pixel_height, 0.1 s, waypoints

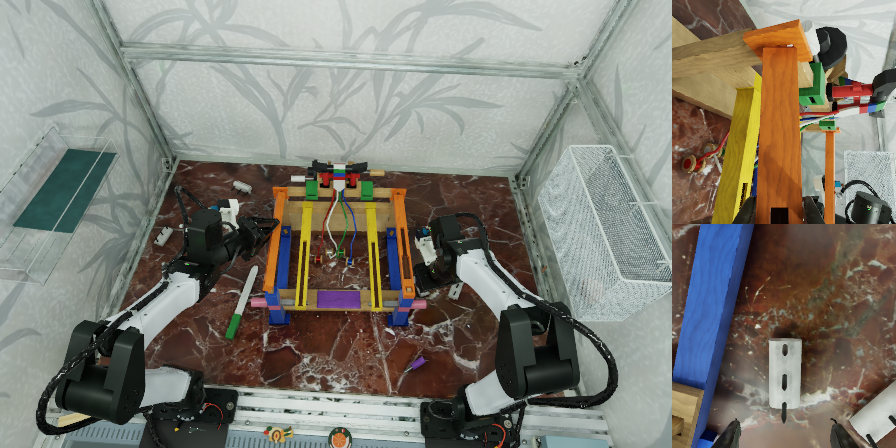R 236 895 450, -8 97 25, 96 1 27, 49. L -146 772 531, 66 33 67, 37 -93 9, 25. Camera 967, 0 82 57, 100 0 0

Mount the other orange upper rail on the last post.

R428281072500500499501 L273226197499502534475
